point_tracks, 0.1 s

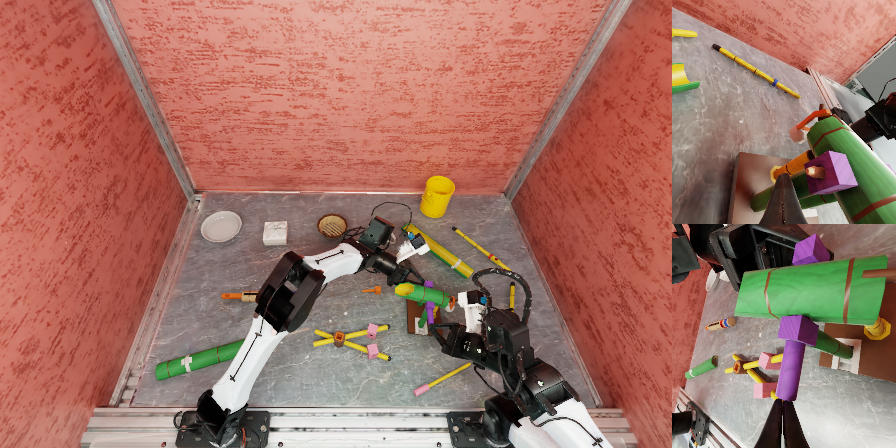R 231 246 779, -58 -11 81, 74 33 58, 0. L 230 160 890, 87 50 -1, -17 29 -94, 0. Camera 883, 1 -63 -77
0: (482.3, 350.7, 0.682)
1: (432.1, 328.5, 0.773)
2: (437.0, 329.8, 0.784)
10: (383.0, 261.5, 0.891)
11: (422.2, 285.5, 0.880)
12: (421.7, 282.1, 0.899)

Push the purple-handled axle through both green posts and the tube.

0: (488.2, 357.5, 0.667)
1: (436.4, 333.7, 0.758)
2: (441.3, 334.9, 0.770)
10: (383.0, 261.5, 0.890)
11: (422.2, 285.5, 0.880)
12: (421.7, 282.1, 0.899)
